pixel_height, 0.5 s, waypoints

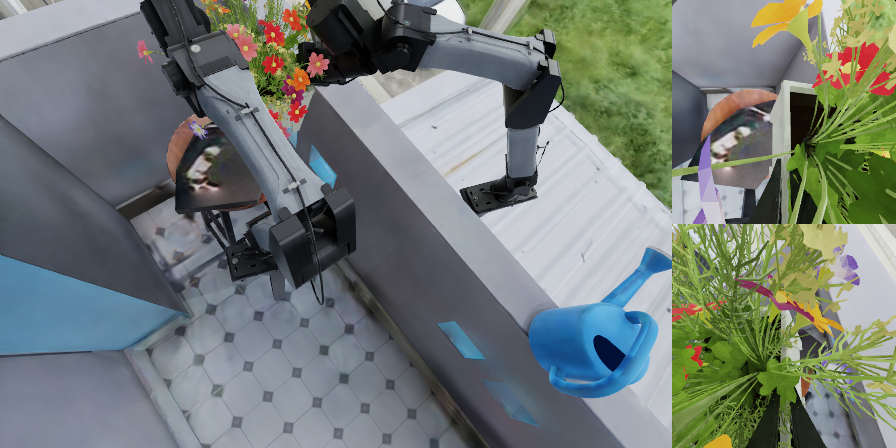R -3 525 510, -60 68 42, 78 42 45, 9. L -136 522 445, -4 80 60, 82 -32 48, 8. Camera 769, 14 93 34, 99 -15 0

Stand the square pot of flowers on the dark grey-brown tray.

R257096179501463500496 L199132183499464499495
